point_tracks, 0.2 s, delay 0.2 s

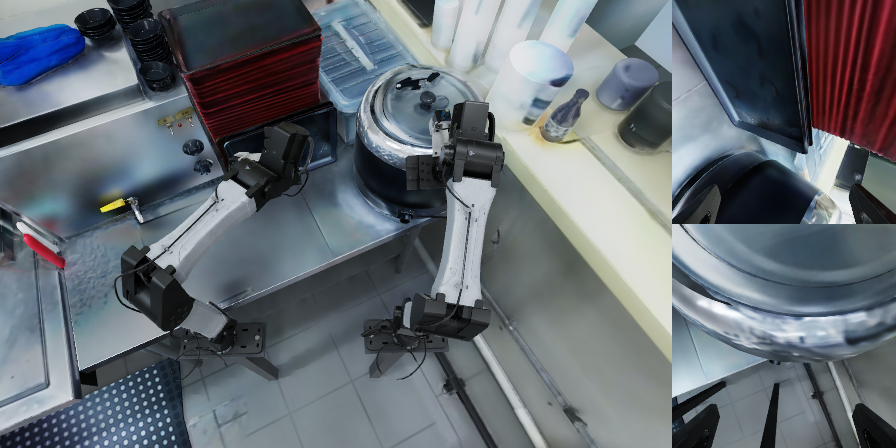R 208 -106 808, -2 -4 100, 100 -5 2, 95. L -118 -175 885, -4 -47 88, -7 -88 -47, 89. Camera 992, 0 -46 -89
0: (451.9, 168.4, 0.689)
1: (406.8, 175.6, 0.807)
2: (460.0, 173.0, 0.810)
10: (281.0, 166.5, 0.779)
11: (282.4, 125.8, 0.859)
12: (288.7, 171.2, 0.911)

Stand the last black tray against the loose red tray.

0: (451.9, 168.4, 0.689)
1: (406.7, 175.5, 0.807)
2: (459.9, 172.9, 0.810)
10: (279.0, 170.6, 0.775)
11: (281.5, 130.8, 0.858)
12: (286.2, 176.6, 0.907)
